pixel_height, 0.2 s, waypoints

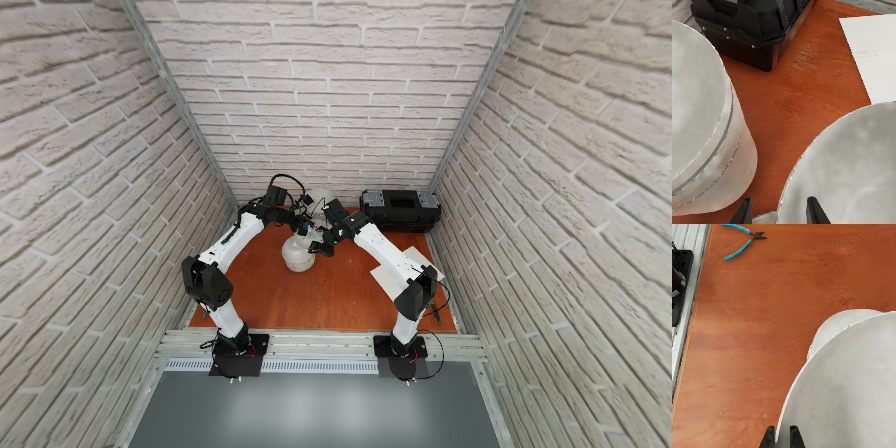R -85 610 379, -70 71 -2, -3 1 100, 7. L -101 613 522, 71 62 33, 43 -2 -90, 28. Camera 877, 1 77 64, 100 -1 0

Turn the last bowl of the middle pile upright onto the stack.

R311250267500501500493 L310221264500500500472
